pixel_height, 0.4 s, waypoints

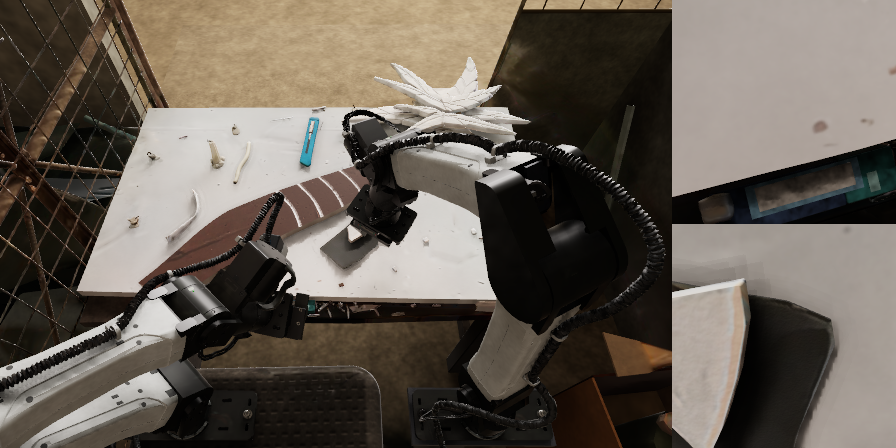R 65 661 410, -7 99 11, 84 12 -53, 30. L -103 677 280, 23 88 42, 96 -13 -25, 93. Camera 705, -1 84 55, 100 1 0

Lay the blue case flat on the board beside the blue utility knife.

R391254053501464494498 L277307028500500500501
